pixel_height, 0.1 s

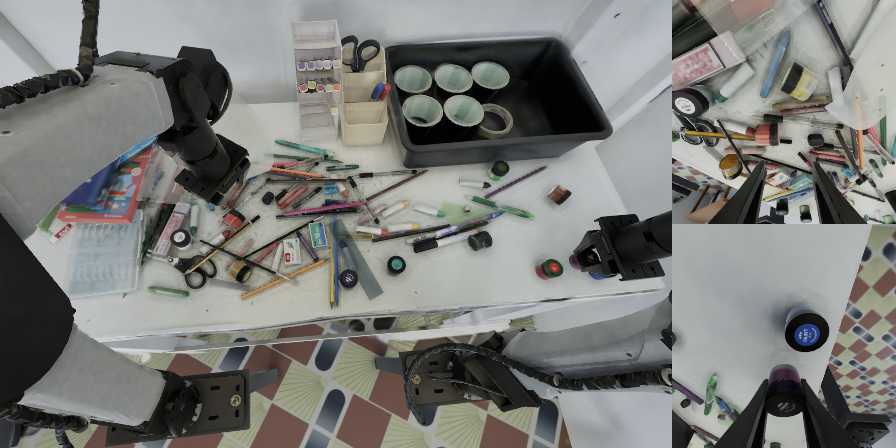R 461 519 160, -3 100 5, 11 5 -99, 32. L -174 484 270, 3 100 4, 52 -5 85, 46. Camera 564, 3 92 40, 100 -3 0

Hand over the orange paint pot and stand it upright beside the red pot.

R585266039495502497493 L226199076493498503501
